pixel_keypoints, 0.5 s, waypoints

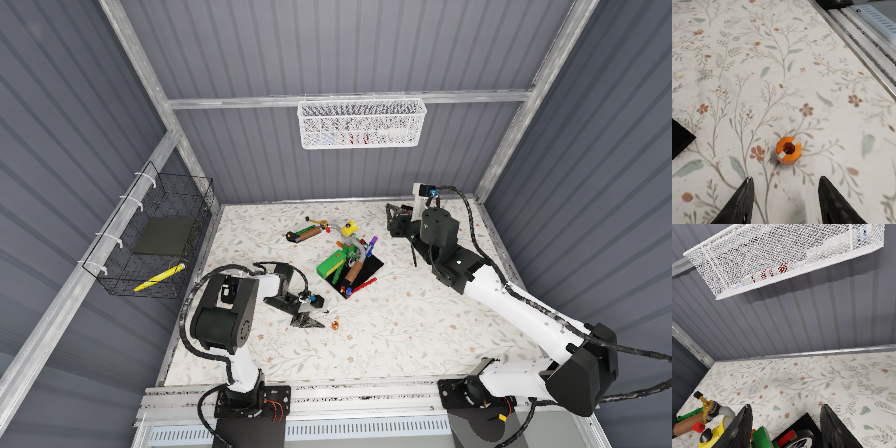R 163 -43 758, -32 -59 74, 91 2 41, 47. L -39 295 872, 83 48 28, -22 75 -63, 46. Camera 898, -1 -64 -77

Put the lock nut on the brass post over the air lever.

R583517500550476502569477498 L465628511495668508500633514
